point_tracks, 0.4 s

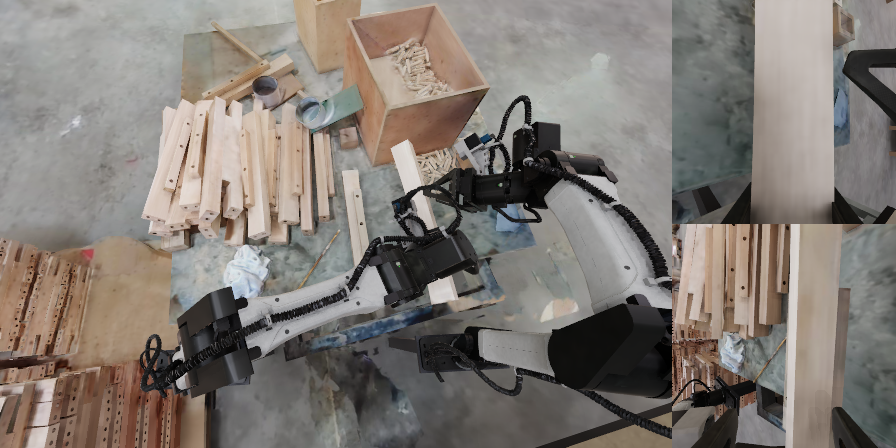R 211 -62 603, -74 2 68, 67 14 73, 60. L 201 34 614, 45 -27 85, 78 -34 -52, 40. Camera 735, 2 -36 -93
0: (499.3, 189.1, 0.522)
1: (427.3, 190.3, 0.574)
2: (443.1, 198.6, 0.632)
10: (417.8, 261.4, 0.511)
11: (442.7, 235.4, 0.598)
12: (416.0, 244.1, 0.629)

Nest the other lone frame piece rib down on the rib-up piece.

0: (531.6, 182.1, 0.490)
1: (452.3, 183.2, 0.543)
2: (467.2, 191.5, 0.601)
10: (415.8, 255.8, 0.488)
11: (431.6, 231.4, 0.585)
12: (422.1, 234.4, 0.596)
